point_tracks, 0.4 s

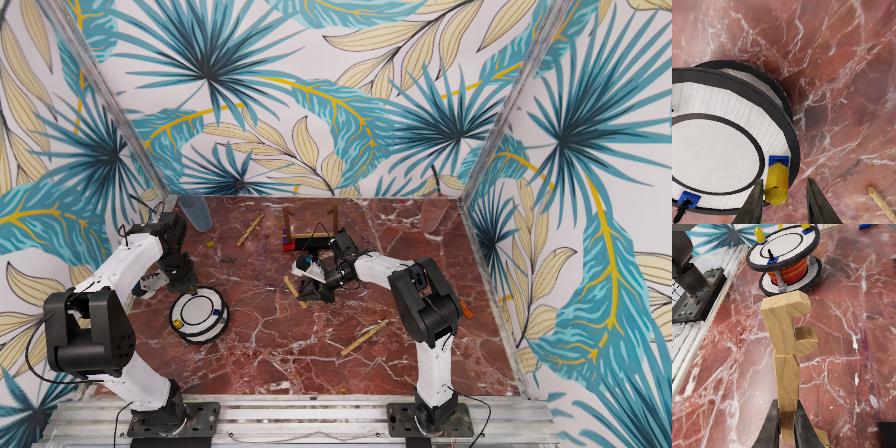R -99 203 890, -85 48 22, -12 -58 81, 11. L -404 173 873, -3 61 79, -44 -72 53, 30. Camera 911, 2 -63 -78
0: (337.3, 277.1, 0.863)
1: (301.2, 300.1, 0.877)
2: (300.9, 291.6, 0.902)
10: (173.9, 264.6, 0.778)
11: (188.6, 279.1, 0.887)
12: (192.1, 294.0, 0.860)

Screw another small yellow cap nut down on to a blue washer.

0: (342.1, 276.8, 0.856)
1: (300.5, 291.0, 0.862)
2: (300.9, 286.1, 0.879)
10: (174.1, 265.0, 0.777)
11: (188.9, 280.1, 0.885)
12: (192.2, 295.2, 0.857)
